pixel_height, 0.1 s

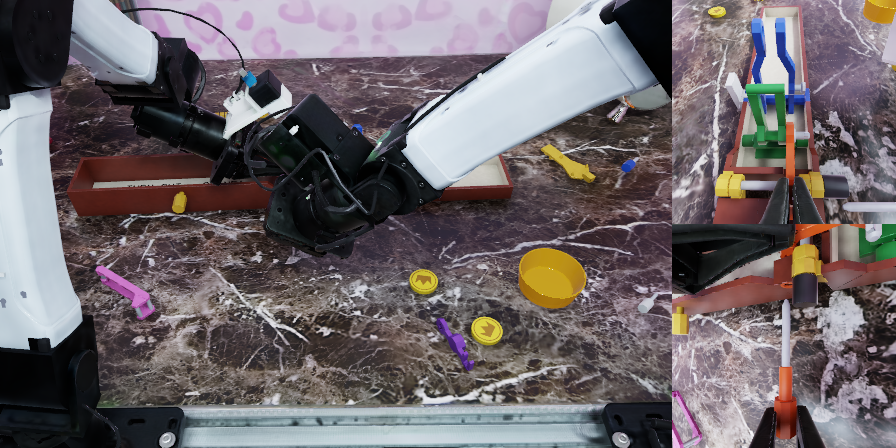R -73 495 467, -48 76 45, 85 53 2, 12. L -80 485 578, 85 52 2, 3 0 -100, 5. Camera 540, -2 72 70, 100 2 0

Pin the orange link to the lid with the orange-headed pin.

R285237035504500497494 L284167056500500500495
